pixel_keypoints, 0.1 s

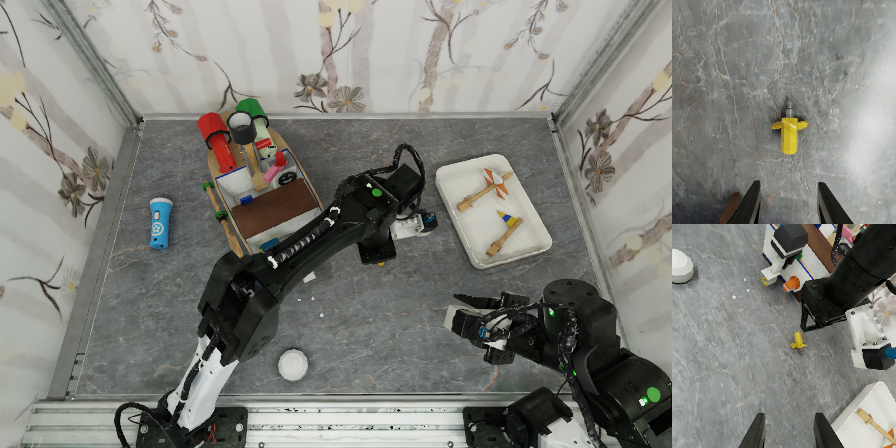R 198 136 645, -62 -17 77, 24 -97 -2, 31. L 80 46 834, 14 35 93, 16 92 -37, 40. Camera 858, 0 -45 -89

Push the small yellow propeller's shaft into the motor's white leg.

R697670500619652500627601500 L535505515538558512533514515
